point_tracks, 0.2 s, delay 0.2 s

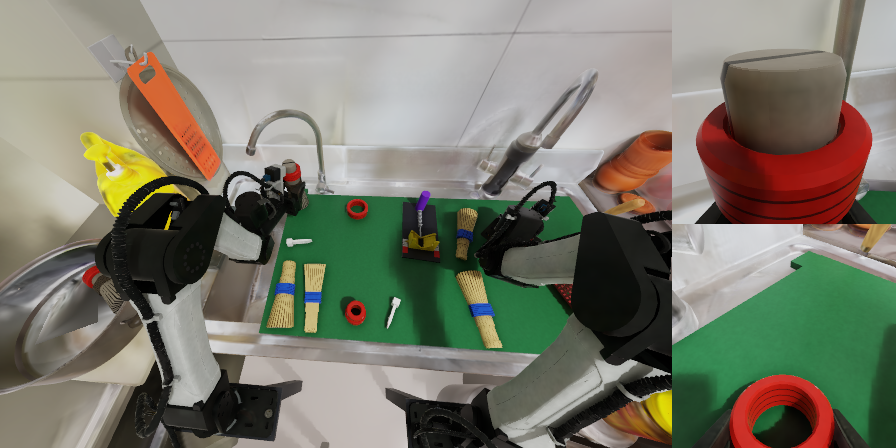R 494 16 602, 73 -24 64, 61 64 -46, 55. L -124 -121 645, 39 -75 53, 92 31 -24, 53. Camera 556, -3 -56 -83
0: (504.2, 242.7, 0.526)
1: (501.5, 221.3, 0.620)
2: (528.6, 239.1, 0.585)
10: (272.0, 212.6, 0.582)
11: (305.2, 186.5, 0.636)
12: (283.6, 179.9, 0.654)

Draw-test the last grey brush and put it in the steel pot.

0: (504.3, 242.8, 0.526)
1: (498.2, 219.2, 0.624)
2: (532.3, 241.6, 0.580)
10: (271.9, 212.6, 0.582)
11: (298.9, 184.6, 0.641)
12: (289.5, 181.7, 0.649)
